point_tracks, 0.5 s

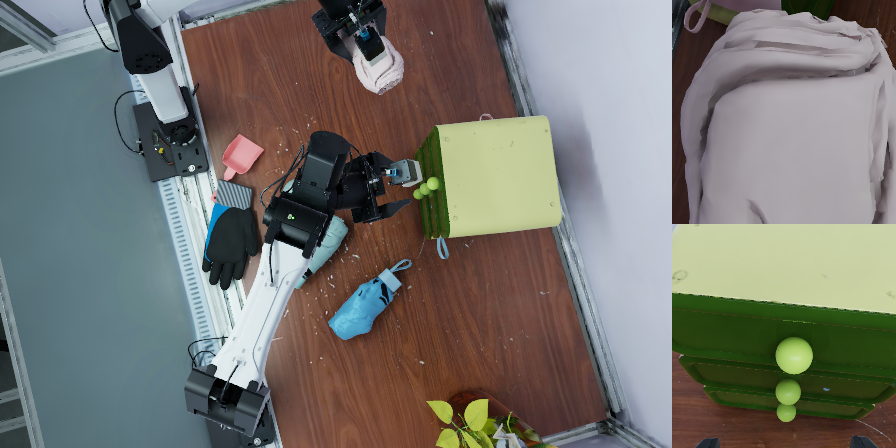R 109 -67 702, 85 -14 51, 20 98 -7, 54. L 51 -301 693, 47 39 79, -82 52 24, 51. Camera 915, -1 -6 -100
0: (341.0, 191.9, 0.641)
1: (394.6, 164.5, 0.705)
2: (403.7, 206.0, 0.700)
10: (332.4, -11.6, 0.599)
11: (348.8, 60.8, 0.702)
12: (383.8, 35.0, 0.685)

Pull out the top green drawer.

0: (378.4, 189.2, 0.665)
1: (426.9, 163.4, 0.729)
2: (435.8, 203.6, 0.724)
10: (332.4, -11.4, 0.598)
11: (358.7, 53.8, 0.696)
12: (373.7, 42.8, 0.689)
